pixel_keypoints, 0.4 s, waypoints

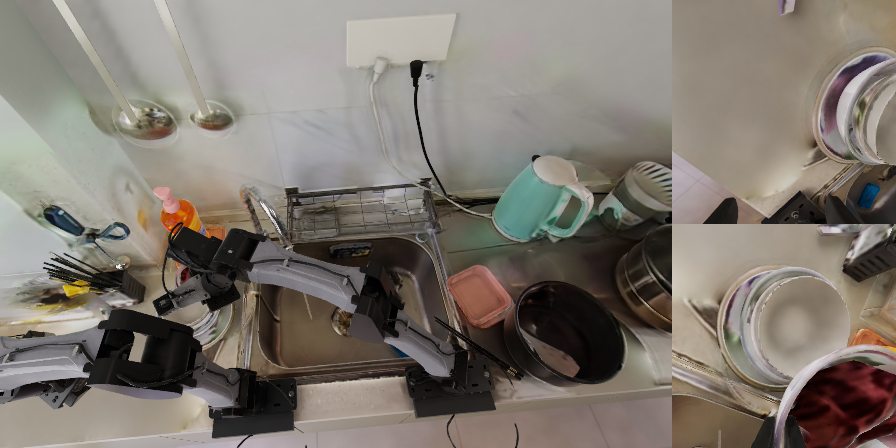R -285 156 753, -49 45 74, -51 -84 17, 7. L -478 287 690, 7 27 96, 51 -83 20, 55. Camera 902, -3 -57 -82

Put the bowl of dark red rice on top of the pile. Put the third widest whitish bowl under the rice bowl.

R368593519356624512351614507 L213730505280692503254748500
